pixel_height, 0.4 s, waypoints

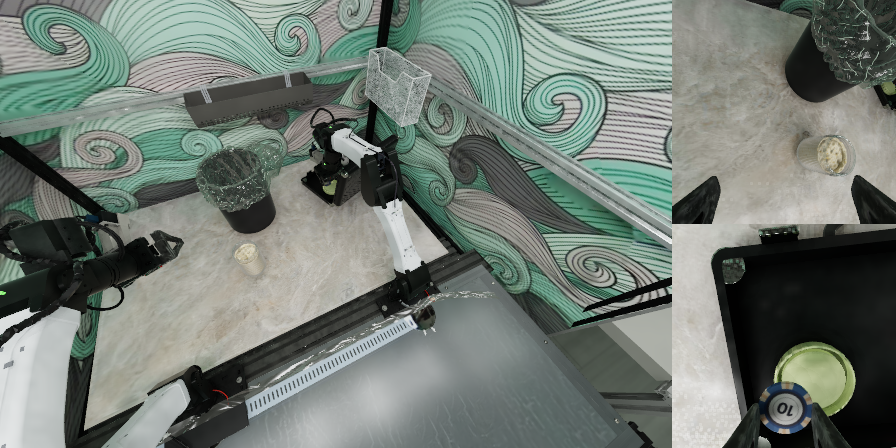R -38 650 687, -15 97 17, 77 1 64, 39. L -408 471 260, 1 72 70, 87 -36 35, 94. Camera 720, 0 81 59, 100 0 0

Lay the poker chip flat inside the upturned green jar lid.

R330177080503492502496 L162252248500500500501
